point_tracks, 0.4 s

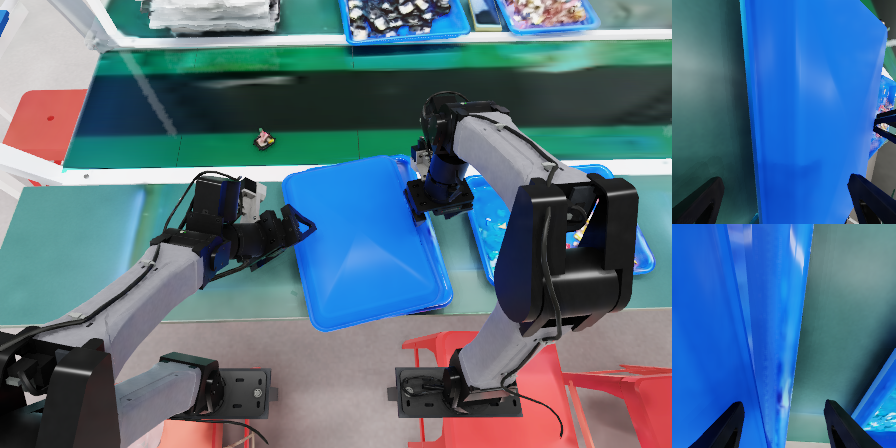R 185 -14 717, 5 50 86, 97 -21 7, 60. L -80 25 692, 62 -2 78, 70 -43 -57, 92. Camera 704, 1 -42 -91
0: (444.4, 179.1, 0.613)
1: (411.7, 221.0, 0.714)
2: (451.3, 212.2, 0.720)
10: (240.2, 240.9, 0.598)
11: (313.1, 224.6, 0.661)
12: (274.9, 249.4, 0.724)

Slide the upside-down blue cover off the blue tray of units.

0: (437.2, 180.0, 0.615)
1: (402.8, 220.4, 0.715)
2: (442.8, 214.1, 0.722)
10: (241.3, 242.2, 0.601)
11: (313.5, 224.6, 0.663)
12: (275.4, 248.6, 0.728)
